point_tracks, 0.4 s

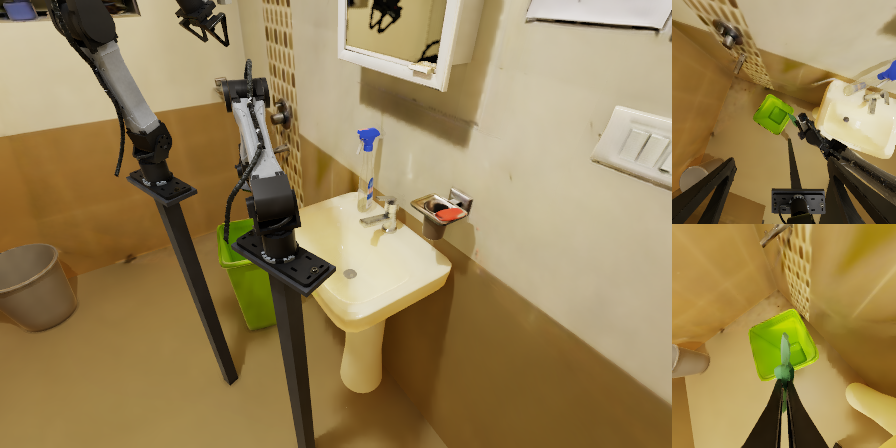R -267 -125 1165, -14 11 98, 97 21 11, 6. L -332 -503 913, 29 47 84, 78 39 -49, 93. Camera 638, 0 -80 -60
0: (255.9, 179.7, 1.047)
1: (255.5, 187.3, 1.163)
2: (263.0, 189.0, 1.166)
10: (185.2, -6.2, 0.812)
11: (227.3, 42.3, 0.885)
12: (202.3, 37.1, 0.940)

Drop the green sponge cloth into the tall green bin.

0: (250.5, 184.4, 1.102)
1: (248.8, 190.7, 1.217)
2: (254.5, 190.9, 1.221)
10: (185.1, -6.2, 0.812)
11: (227.3, 42.3, 0.885)
12: (202.3, 37.1, 0.940)
